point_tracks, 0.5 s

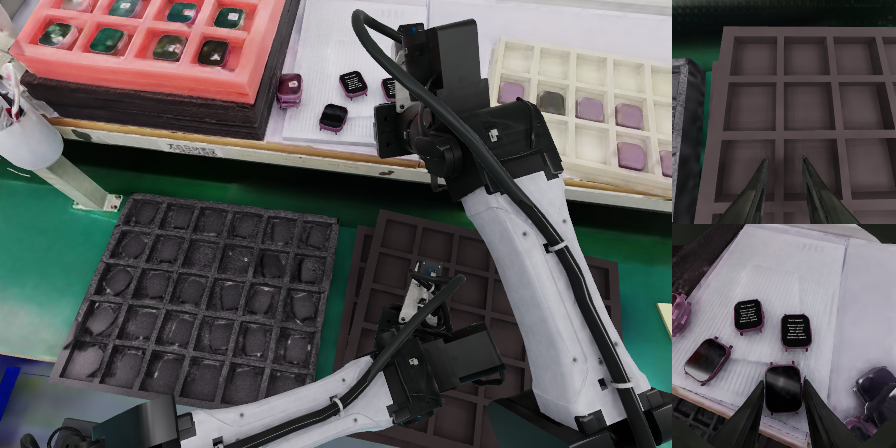R 88 -147 530, -12 -35 93, 98 -16 6, 39. L 122 146 608, 16 -20 97, 97 22 -12, 33. Camera 699, 0 -40 -92
0: (425.9, 131.5, 0.418)
1: (377.3, 125.1, 0.528)
2: (416.7, 119.2, 0.531)
10: (412.4, 350.2, 0.492)
11: (425.4, 316.0, 0.605)
12: (393.6, 308.0, 0.611)

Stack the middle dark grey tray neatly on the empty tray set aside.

0: (426.0, 131.7, 0.418)
1: (390.4, 123.1, 0.529)
2: (403.8, 121.1, 0.530)
10: (408.0, 352.0, 0.500)
11: (419.7, 318.7, 0.614)
12: (389.1, 310.5, 0.619)
